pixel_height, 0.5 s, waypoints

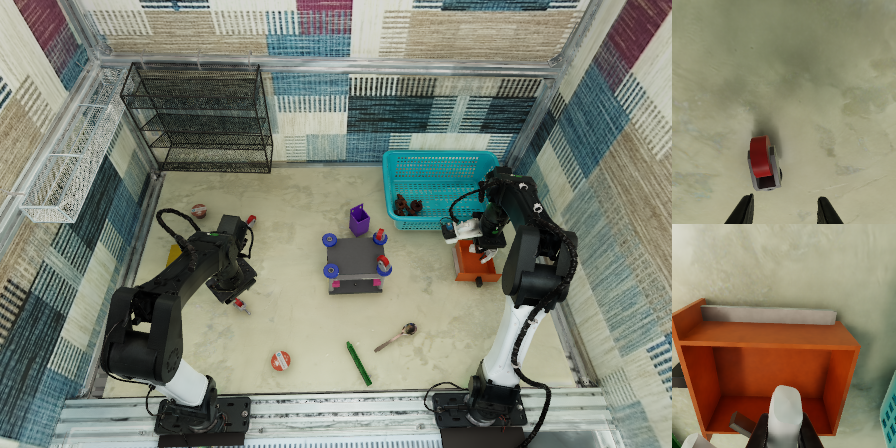R 393 909 563, 0 100 -1, 0 1 100, 17. L -226 916 431, 3 100 7, 72 -7 69, 36. Camera 982, 1 82 57, 100 -1 0

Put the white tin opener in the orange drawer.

R479247073500500500483 L237297061484489497499
